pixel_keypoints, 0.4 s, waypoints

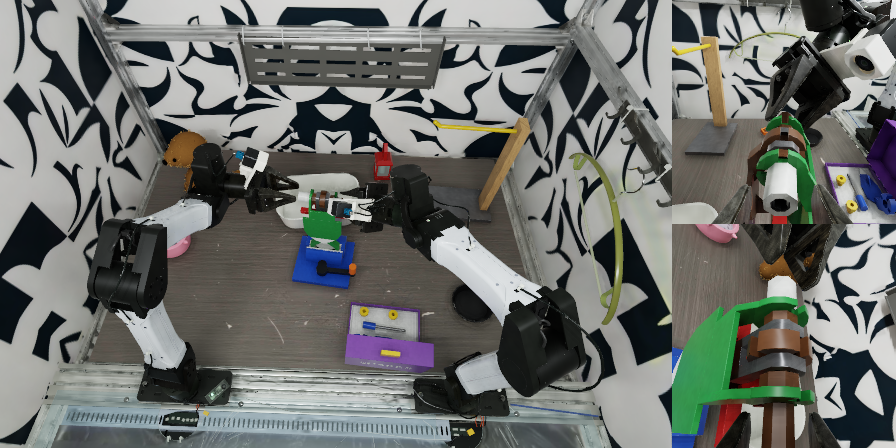R 19 -50 839, -74 -19 64, 10 -98 -18, 34. L -98 -72 838, 99 11 -7, -13 82 -56, 38. Camera 925, 0 -57 -82

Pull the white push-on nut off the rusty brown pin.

R553480500507486501510446499 L413449513463471514467445510
